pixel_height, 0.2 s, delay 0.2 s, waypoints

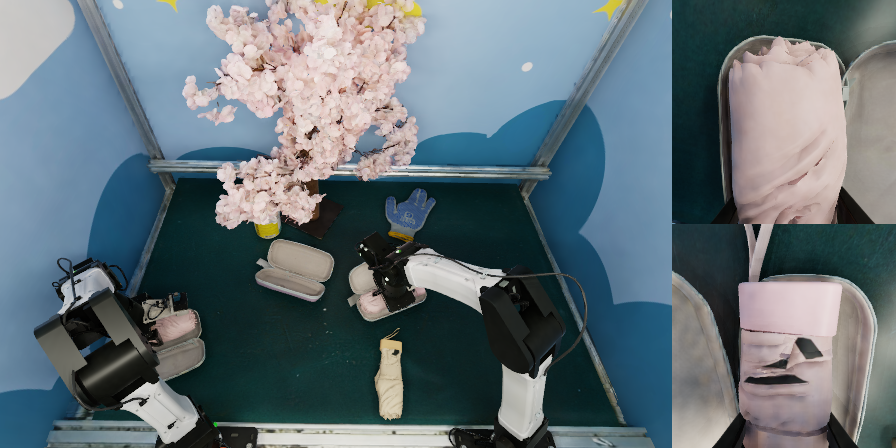R 164 854 447, 12 96 26, 41 19 -89, 46. L -394 843 340, 20 98 6, 36 -1 -93, 52. Camera 885, 2 79 62, 100 -2 0

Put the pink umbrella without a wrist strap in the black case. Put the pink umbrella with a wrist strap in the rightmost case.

R392298026500500501494 L159330033500500501494
